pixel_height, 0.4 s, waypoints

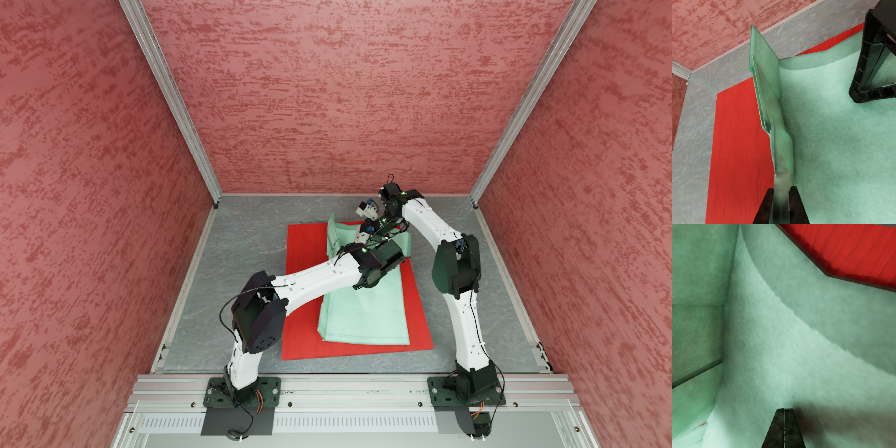R 90 775 548, -69 71 -12, 64 68 36, 0. L 31 705 453, -30 61 73, 88 48 -4, 11. Camera 887, 1 78 63, 100 -1 0

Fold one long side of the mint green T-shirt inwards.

R360242111500500500500 L350256169502498505489
